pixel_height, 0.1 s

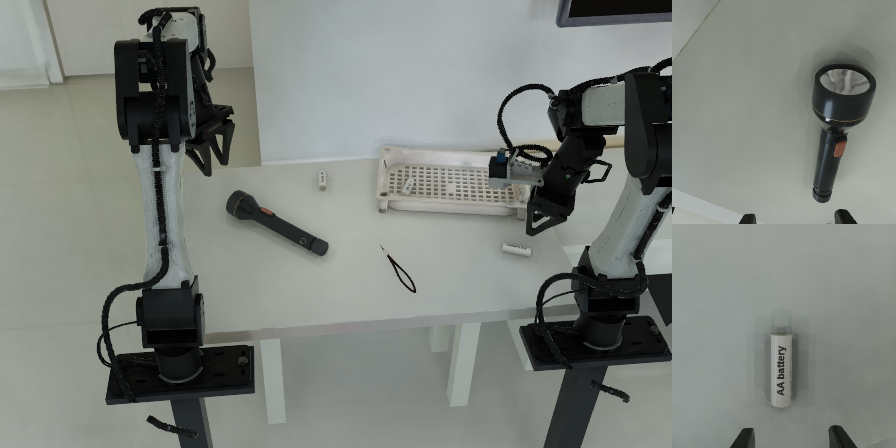R 331 807 1001, -28 96 8, 29 0 96, 35. L -212 736 1074, 20 97 -14, 59 -1 81, 37. Camera 876, 0 63 78, 100 0 0

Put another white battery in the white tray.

R525231043505503499497 L214164140500500500501
